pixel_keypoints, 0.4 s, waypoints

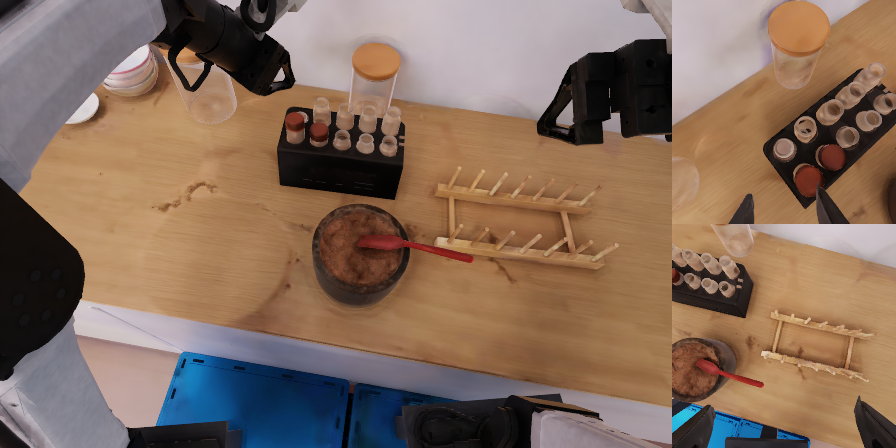R 242 -95 336, -9 -1 100, 99 -7 9, 92. L -83 -213 515, 40 -3 92, 73 62 -29, 37. Camera 556, 4 -46 -89

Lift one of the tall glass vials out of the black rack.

L428244598491306569469276568
